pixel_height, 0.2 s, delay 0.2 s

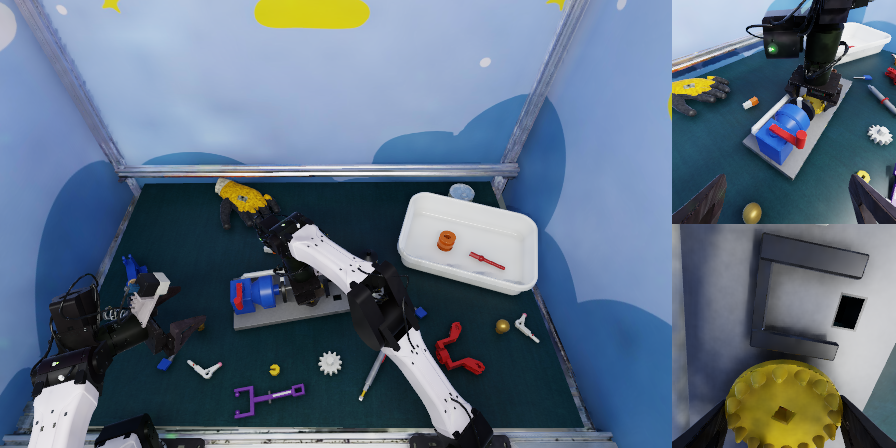R -72 845 483, 10 99 5, 35 1 -94, 75. L -296 688 356, 65 38 66, 71 0 -70, 89. Camera 883, 0 77 64, 100 0 0

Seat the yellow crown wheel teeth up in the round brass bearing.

R308289040499501501459 L186306195500500500499
